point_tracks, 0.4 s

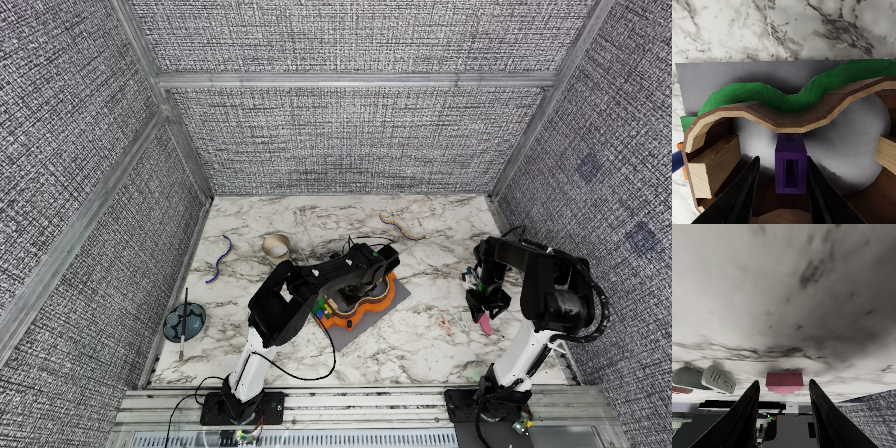R 437 275 889, 7 88 47, 98 -14 11, 49. L 43 213 904, -18 47 86, 80 -44 41, 45. Camera 880, 0 -64 -77
0: (490.4, 285.0, 0.833)
1: (472.8, 318.9, 0.885)
2: (494.3, 314.8, 0.893)
10: (360.2, 282.7, 0.800)
11: (358.5, 289.1, 0.917)
12: (341.6, 300.8, 0.890)

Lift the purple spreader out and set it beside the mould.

0: (492.6, 275.8, 0.818)
1: (474.4, 310.9, 0.870)
2: (496.6, 306.7, 0.878)
10: (360.4, 281.8, 0.807)
11: (359.4, 287.3, 0.925)
12: (342.3, 299.1, 0.899)
